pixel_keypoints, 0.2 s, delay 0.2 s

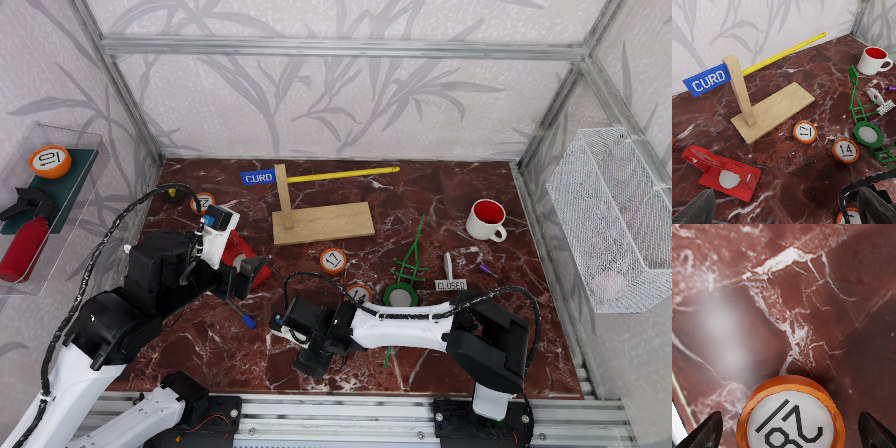R -57 282 902, -32 44 84, 35 -77 53, 87. L -170 47 708, 44 -34 83, 86 43 -29, 87. Camera 945, 1 -57 -82

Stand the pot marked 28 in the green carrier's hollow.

R493676513469728511488657514 L354586500430561499380519501
